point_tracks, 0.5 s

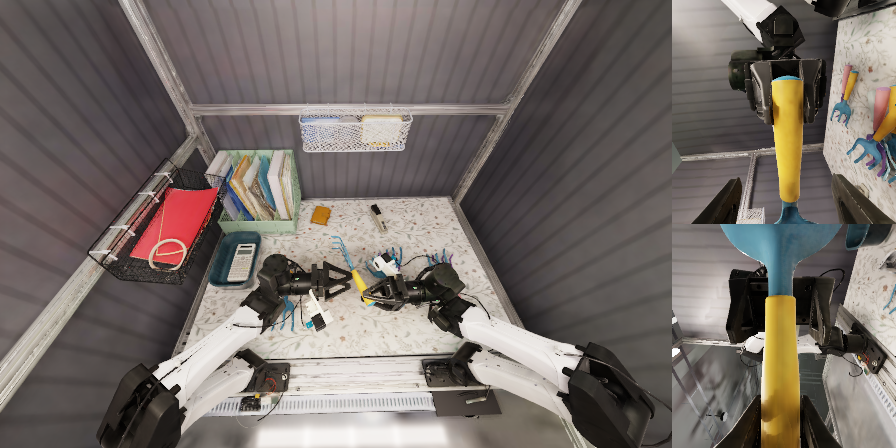R 81 186 551, -99 6 -9, -3 62 78, 24. L 26 154 568, 100 -4 5, -2 60 80, 67. Camera 796, -1 -63 -78
0: (411.6, 291.8, 0.562)
1: (368.4, 292.7, 0.534)
2: (365.9, 298.9, 0.568)
10: (300.6, 283.7, 0.562)
11: (344.9, 287.3, 0.603)
12: (346.8, 274.9, 0.533)

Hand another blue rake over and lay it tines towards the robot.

0: (411.6, 291.8, 0.562)
1: (367.8, 294.2, 0.541)
2: (366.4, 297.5, 0.560)
10: (319.5, 282.3, 0.572)
11: (362.3, 283.1, 0.609)
12: (365.0, 272.4, 0.548)
